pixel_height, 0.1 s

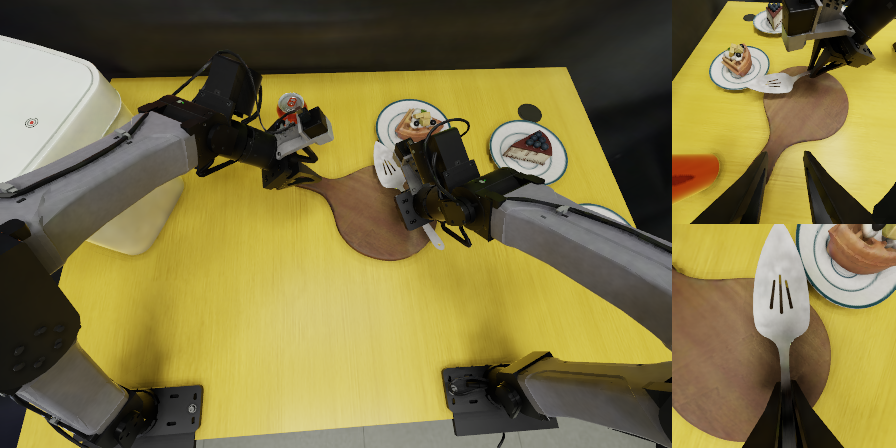R 167 552 256, -7 91 41, 91 -11 40, 11. L -27 487 293, 75 66 10, 15 -1 -99, 40. Camera 612, 3 93 35, 100 -3 0

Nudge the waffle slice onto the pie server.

R402202066512508507489 L313168125500500500499
